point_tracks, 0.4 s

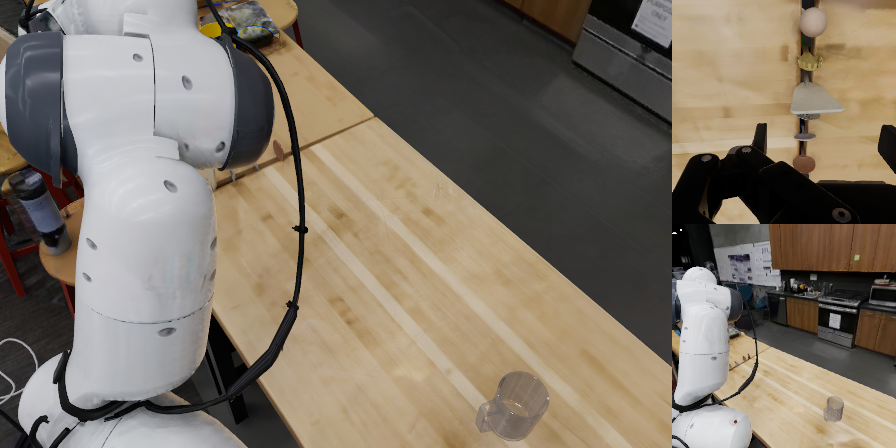R -318 -202 1066, 12 56 82, -52 -67 53, 84. Camera 919, 0 -66 -75
0: (137.2, 63.1, 0.968)
1: (173.9, 130.9, 1.039)
2: (153.3, 98.9, 1.094)

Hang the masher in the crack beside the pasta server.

0: (134.7, 62.6, 0.960)
1: (171.5, 131.8, 1.027)
2: (149.7, 101.5, 1.084)
